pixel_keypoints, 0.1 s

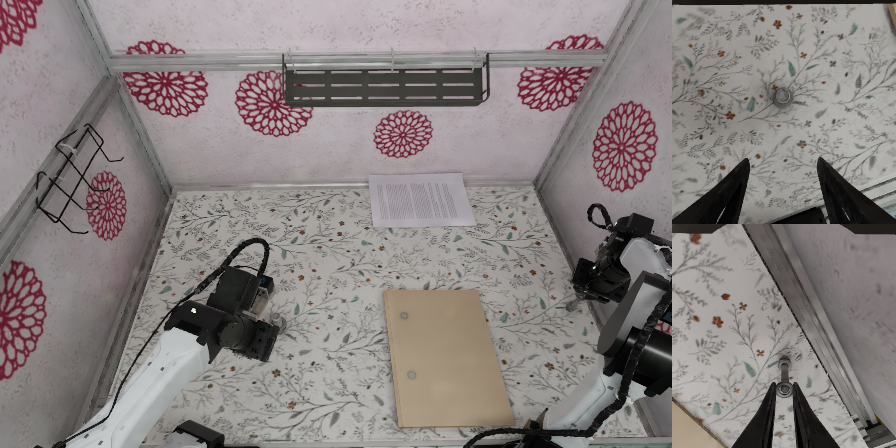R 571 160 911, 11 48 87, 85 40 -33, 18. L -162 229 805, 14 33 93, 93 27 -24, 70. Camera 882, -1 -64 -77

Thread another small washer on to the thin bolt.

R770576506737600504751610506 L399661500440678501403658499
